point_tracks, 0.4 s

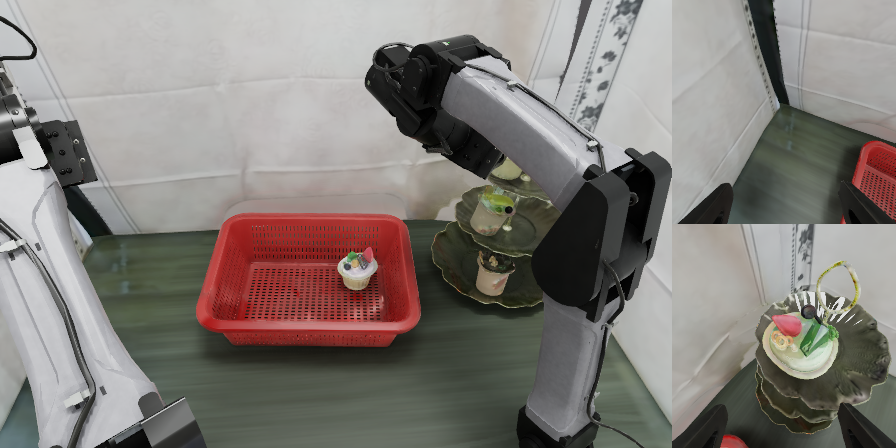R 218 -121 694, 63 6 77, 63 53 -56, 81. L -351 -66 526, -41 -7 91, 87 -31 37, 75. Camera 679, 0 -76 -65
0: (442.7, 128.1, 0.602)
1: (452.0, 132.1, 0.723)
2: (505.4, 160.7, 0.666)
10: (10.0, 161.3, 0.417)
11: (79.9, 156.5, 0.543)
12: (-11.6, 178.4, 0.508)

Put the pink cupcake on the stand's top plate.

0: (405.0, 153.9, 0.616)
1: (406.1, 167.0, 0.744)
2: (460.3, 191.1, 0.691)
10: (10.1, 161.2, 0.417)
11: (80.1, 156.5, 0.544)
12: (-11.9, 178.5, 0.508)
